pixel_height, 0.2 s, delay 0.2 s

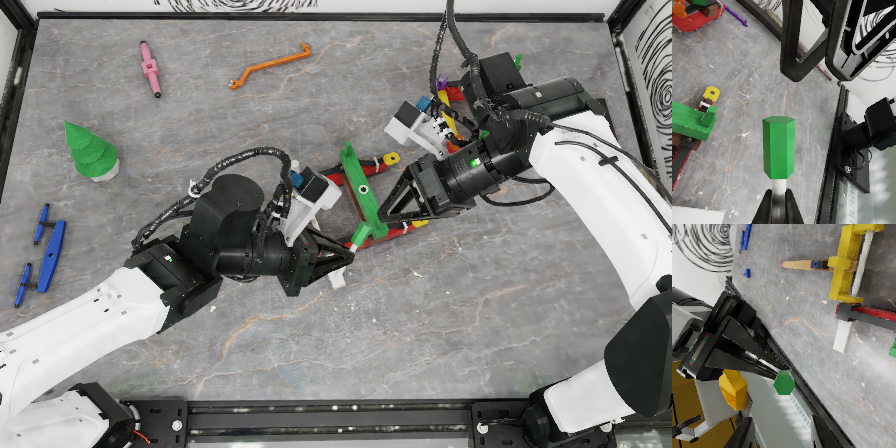R 82 638 260, -77 60 -24, 52 79 31, 35. L 21 686 220, 90 43 11, 36 -57 -74, 7. Camera 853, 2 93 36, 100 -2 0

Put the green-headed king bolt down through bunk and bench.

R393213215500500500500 L344254169501500500493
